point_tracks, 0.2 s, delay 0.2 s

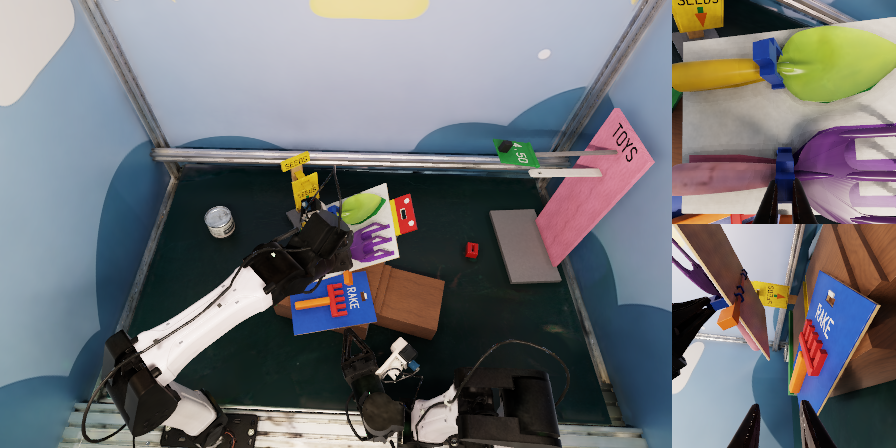R 30 237 834, -28 -77 57, 17 55 82, 26. L 4 53 833, 33 -11 94, 91 -22 -35, 12. Camera 963, -1 -56 -83
0: (369.4, 395.1, 0.766)
1: (348.8, 333.3, 0.815)
2: (351.9, 340.3, 0.853)
10: (315.8, 261.0, 0.721)
11: (344.7, 248.0, 0.828)
12: (330.8, 251.1, 0.839)

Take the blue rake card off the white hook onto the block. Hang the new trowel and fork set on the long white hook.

0: (409.0, 356.1, 0.729)
1: (386.9, 292.6, 0.772)
2: (394.5, 298.0, 0.809)
10: (314.8, 259.9, 0.715)
11: (342.0, 246.7, 0.823)
12: (333.3, 248.6, 0.830)
